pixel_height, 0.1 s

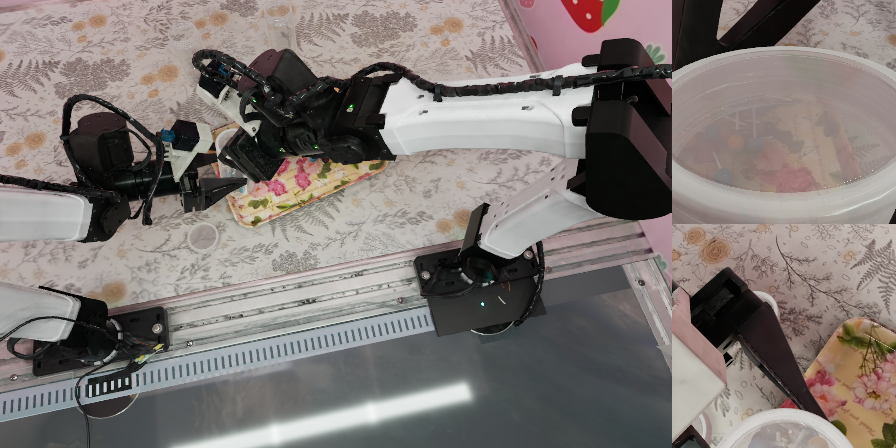R -142 544 337, -72 64 27, 44 12 89, 56. L -159 608 333, 91 28 32, 33 1 -94, 54. Camera 710, 1 93 36, 100 -1 0

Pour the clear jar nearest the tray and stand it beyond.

R236155166510457503484 L235176098498519499485
